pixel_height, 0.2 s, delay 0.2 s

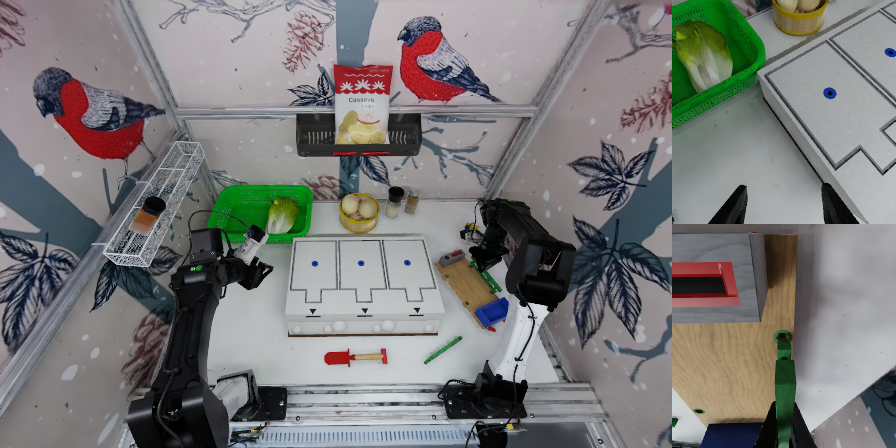R 486 807 488, 8 98 -19, 93 -1 36, 7. L -205 662 412, 40 71 58, 83 0 -56, 50. Camera 878, 0 76 65, 100 0 0

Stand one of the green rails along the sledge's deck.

R482269064499500500493 L262265216500500500501
